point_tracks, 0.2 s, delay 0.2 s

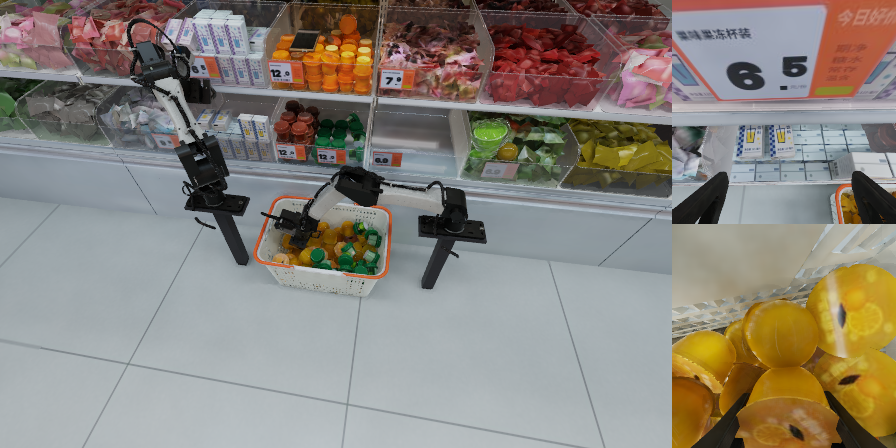R -153 70 1314, -23 34 91, 35 -84 41, 56. L -432 -415 994, 15 -29 94, 99 12 -12, 94. Camera 1198, -1 -63 -78
0: (303.2, 231.5, 1.205)
1: (295.6, 248.7, 1.298)
2: (302.9, 232.9, 1.329)
10: (175.2, 88.4, 0.881)
11: (216.1, 93.9, 0.987)
12: (182.4, 91.4, 1.001)

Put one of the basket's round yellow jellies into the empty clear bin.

0: (304.5, 221.3, 1.130)
1: (296.3, 237.4, 1.230)
2: (304.0, 221.3, 1.254)
10: (175.2, 88.3, 0.881)
11: (216.2, 93.9, 0.987)
12: (182.4, 91.3, 1.001)
